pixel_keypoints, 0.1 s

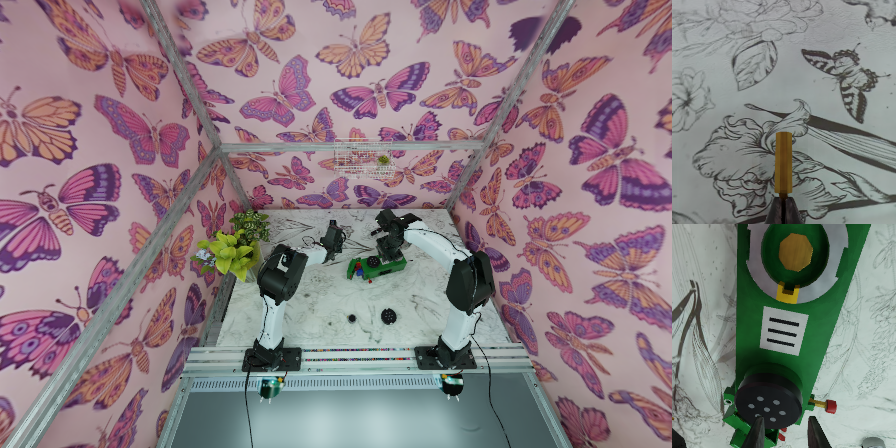R 196 140 875, -11 57 81, 42 77 -48, 26. L -14 87 1024, 10 -10 99, 99 7 -9, 4. Camera 889, 0 -65 -76

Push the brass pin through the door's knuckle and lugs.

R559529468543541469548552482 L493537443502526444500525445
